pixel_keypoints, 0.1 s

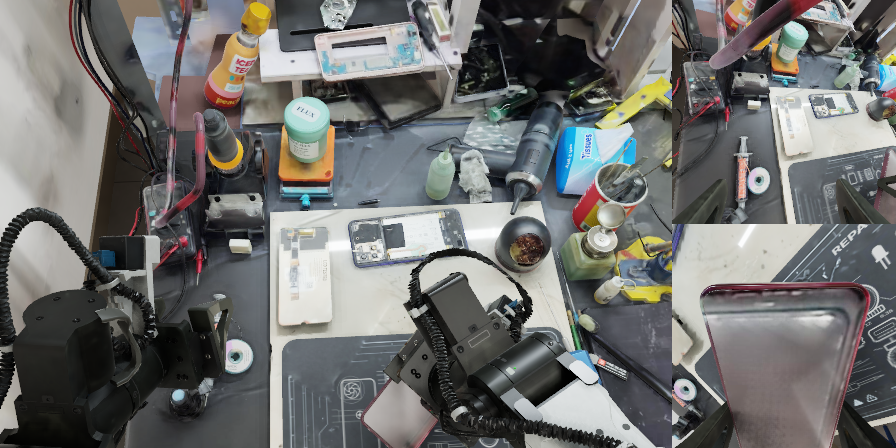R 105 184 718, -18 25 95, 74 67 -3, 72. L -149 86 640, 30 -39 87, 94 -3 -33, 77. Camera 811, 0 -47 -88

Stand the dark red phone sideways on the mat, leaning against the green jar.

R634710494565683486599721501 L316730531429617493359607513
